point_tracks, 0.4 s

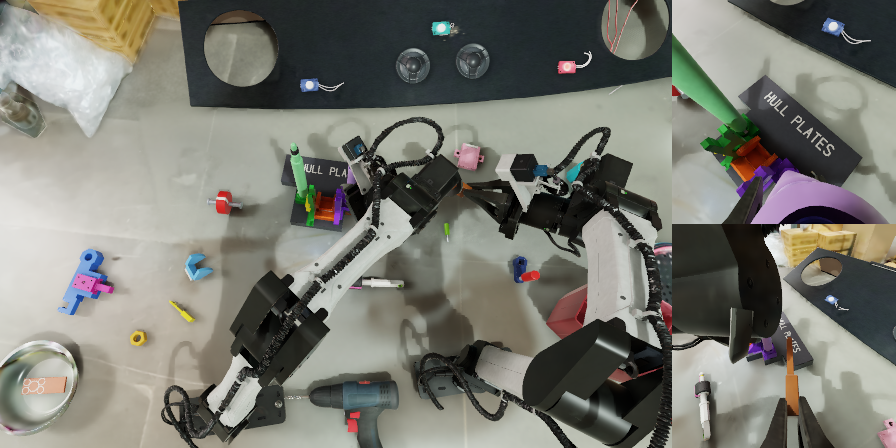R 233 -57 650, -82 -32 47, 49 -82 29, 8. L 34 -80 736, -45 -38 81, 81 -56 19, 37. Camera 829, 0 -31 -95
0: (547.6, 212.5, 0.594)
1: (468.7, 197.4, 0.646)
2: (475.0, 184.3, 0.654)
10: (387.8, 203.5, 0.639)
11: (365.0, 175.2, 0.741)
12: (341.5, 191.0, 0.731)

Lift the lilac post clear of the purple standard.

0: (547.6, 212.5, 0.595)
1: (469.6, 195.5, 0.648)
2: (474.1, 186.2, 0.653)
10: (389.3, 202.4, 0.637)
11: (365.2, 172.3, 0.737)
12: (341.6, 188.8, 0.726)
